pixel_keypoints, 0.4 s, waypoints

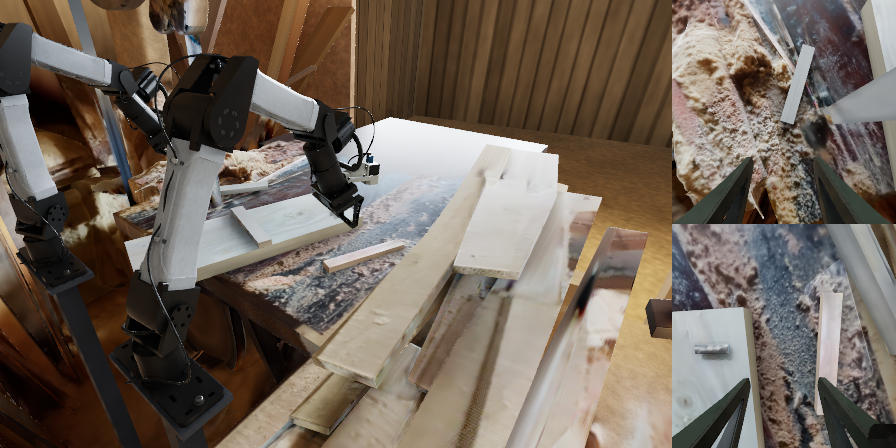R 20 -17 879, 31 74 60, 49 41 -77, 72. L -434 -196 1073, 45 60 66, 48 46 -74, 62. Camera 485, 0 -88 -48

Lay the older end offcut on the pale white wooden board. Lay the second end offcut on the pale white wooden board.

R510438456512493462535522452 L344364561366428550366410551
